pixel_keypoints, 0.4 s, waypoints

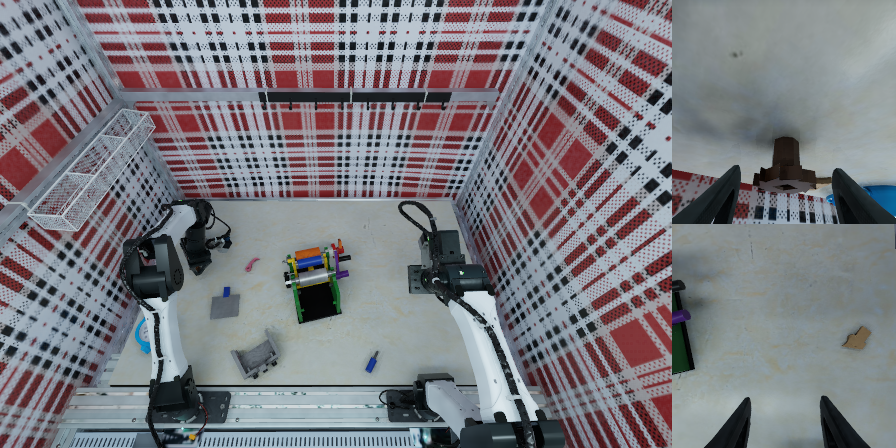R 225 146 763, -1 18 98, 100 -1 1, 50. L -477 138 988, -29 74 60, 57 64 -52, 67. Camera 879, 0 -65 -76

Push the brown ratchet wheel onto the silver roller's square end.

R601583500570583500599582500 L361523502365573504358549499
